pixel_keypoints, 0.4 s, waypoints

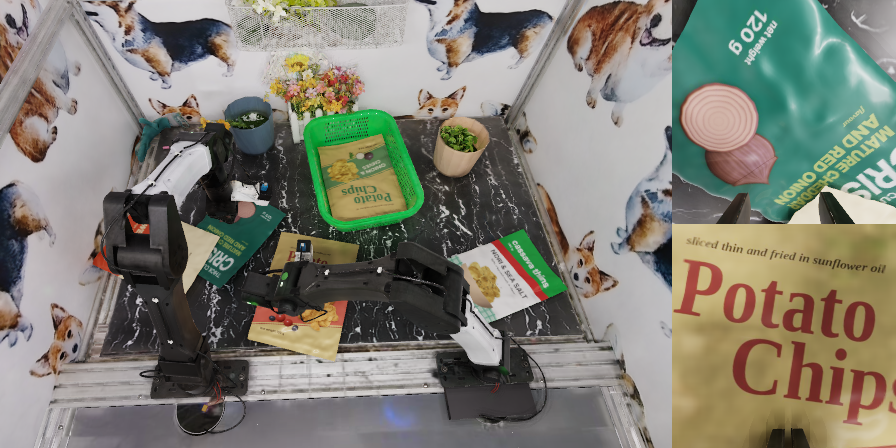R -71 154 892, 5 4 100, 100 4 -5, 6. L -263 -28 927, 0 50 87, 11 86 -50, 40. Camera 868, 0 -51 -86

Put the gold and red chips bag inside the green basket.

R469624448470611454479611455 L382440500395501498395466502
